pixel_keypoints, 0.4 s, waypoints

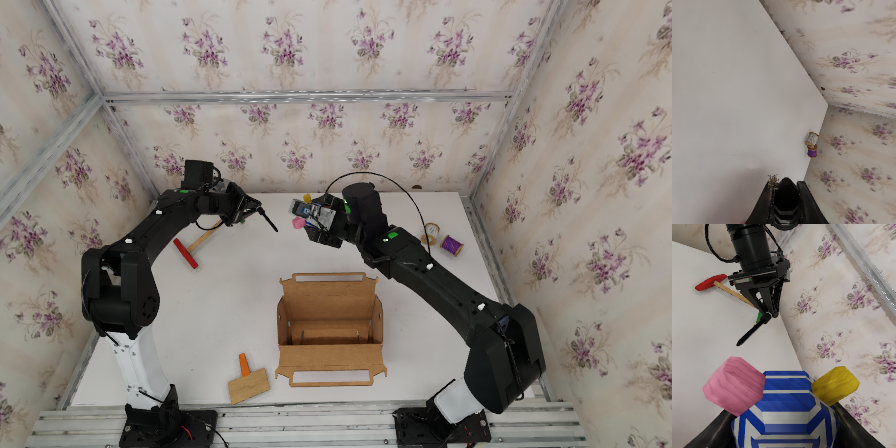R -54 -22 781, -67 -24 70, 34 -94 0, 60. L -223 -51 942, 62 0 78, 48 -79 -38, 15. Camera 885, 1 -65 -76

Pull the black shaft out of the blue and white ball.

R515507495476500499483476499 L388477516429479511425482510
